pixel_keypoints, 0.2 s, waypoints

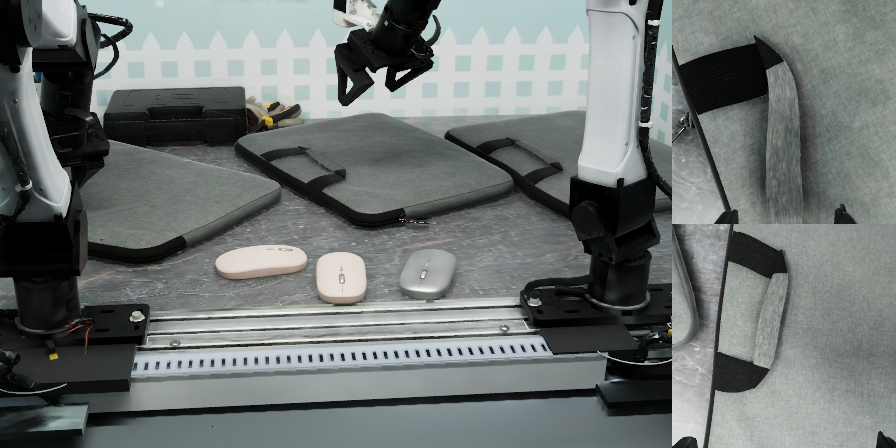R 45 -186 1258, -32 58 75, 78 -28 55, 78. L -358 -54 1181, -28 62 73, 86 -18 48, 45. Camera 502, 0 -91 -40

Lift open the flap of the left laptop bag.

R560198502494301499549281504 L231323503248409507199423506
